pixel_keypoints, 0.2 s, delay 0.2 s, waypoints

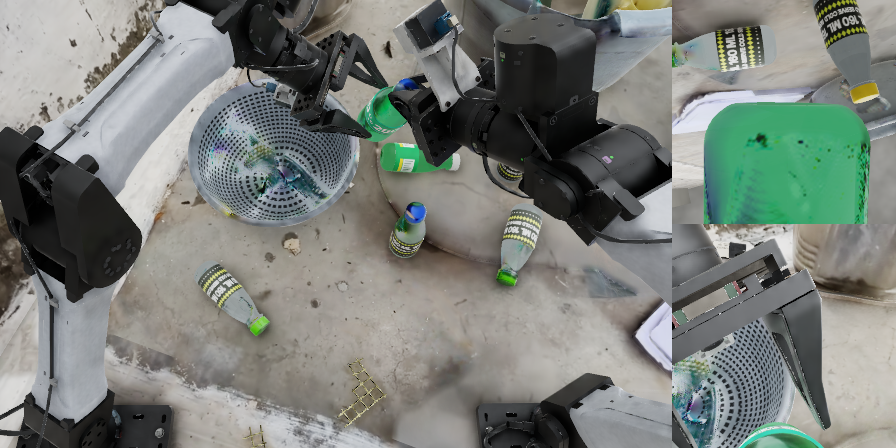R 81 -148 554, -54 -43 72, 75 -64 17, 28. L 44 -150 634, 80 34 50, 31 -94 14, 68. Camera 742, 1 -41 -91

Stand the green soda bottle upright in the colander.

R652348500557322501584288500 L417235459512265462491355463
